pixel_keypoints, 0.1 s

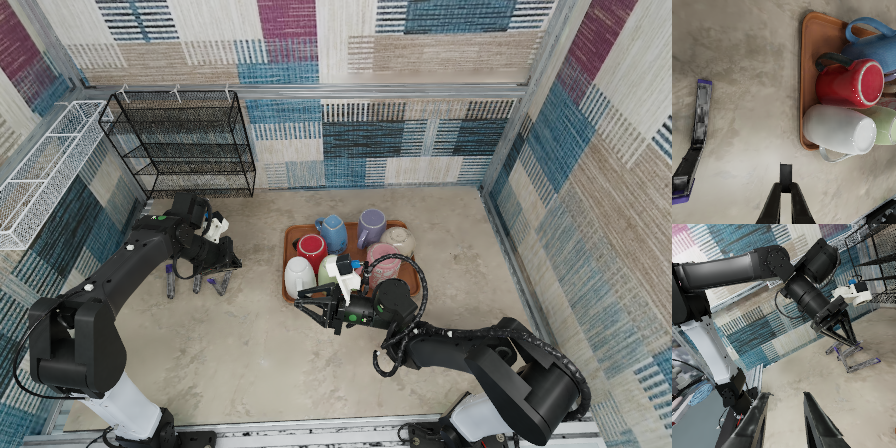R -69 151 724, -98 -17 4, 11 -39 92, 28. L -244 101 880, 43 36 82, 89 -33 -32, 8. Camera 883, -2 -64 -77

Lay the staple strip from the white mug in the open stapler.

R524623506463631514467602514 L362529525392561526385563520
